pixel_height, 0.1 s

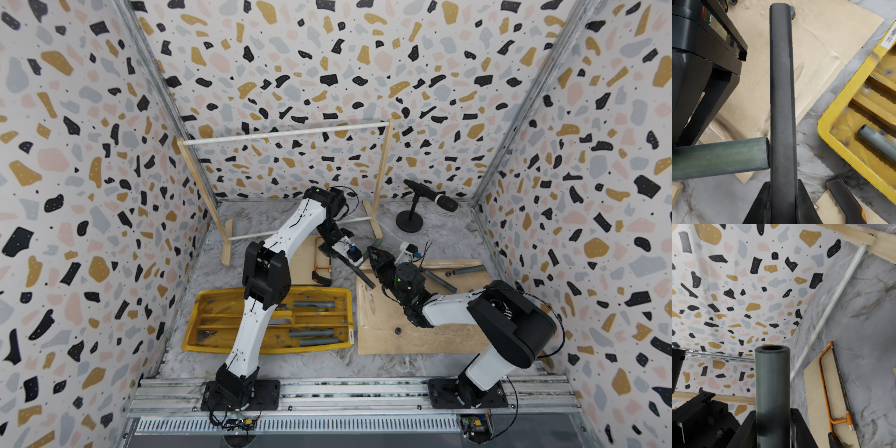R 123 728 493, -44 13 89, 28 96 0, 19. L 47 738 464, 46 84 -29, -75 19 -64, 14. Camera 894, 1 77 64, 100 -1 0

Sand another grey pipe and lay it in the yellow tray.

R374248170501502499481 L348261157500500500486
